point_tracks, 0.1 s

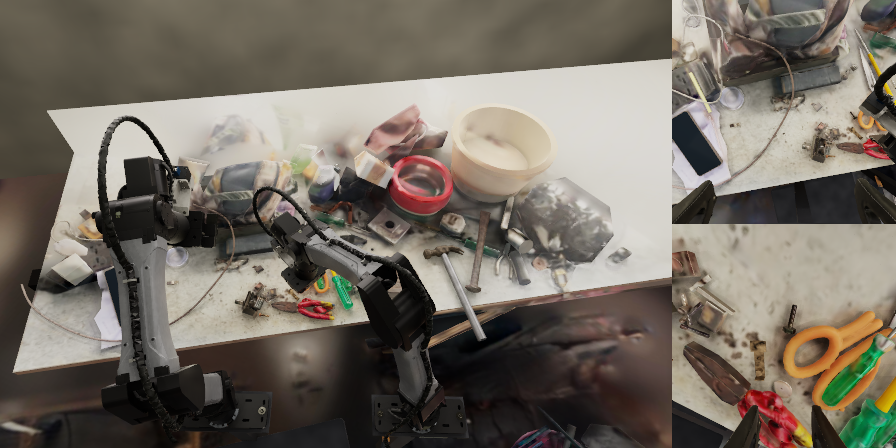R -83 151 1006, -12 50 86, 72 -55 43, 36. L -292 15 793, -2 9 100, 100 4 2, 93. Camera 972, 2 -57 -82
0: (306.4, 263.7, 0.903)
1: (295.1, 290.2, 0.994)
2: (311.8, 276.5, 1.018)
10: (166.2, 226.1, 0.674)
11: (218.8, 232.4, 0.794)
12: (162.0, 230.5, 0.792)

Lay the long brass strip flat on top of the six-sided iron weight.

0: (299.8, 266.1, 0.907)
1: (290.0, 292.1, 0.999)
2: (307.1, 278.2, 1.022)
